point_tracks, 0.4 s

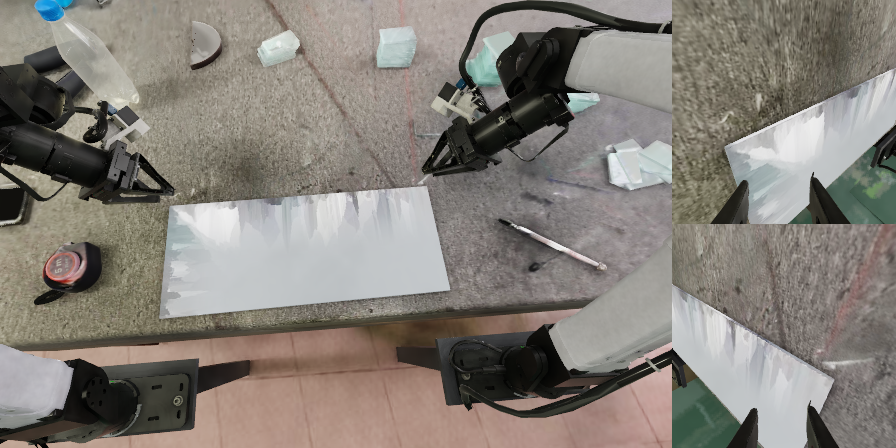R 168 -95 548, -62 38 69, 74 0 67, 29. L -290 -51 521, 58 29 77, 82 -22 -53, 37. Camera 541, 3 -36 -93
0: (502.3, 128.0, 0.465)
1: (426.1, 167.2, 0.531)
2: (441.5, 170.5, 0.564)
10: (69.5, 160.8, 0.430)
11: (168.0, 188.2, 0.506)
12: (149.9, 197.5, 0.536)

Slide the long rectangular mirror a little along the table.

0: (475.0, 132.8, 0.497)
1: (401.5, 161.8, 0.554)
2: (416.7, 171.1, 0.589)
10: (102.0, 160.7, 0.468)
11: (191.3, 179.6, 0.537)
12: (178.5, 191.4, 0.567)
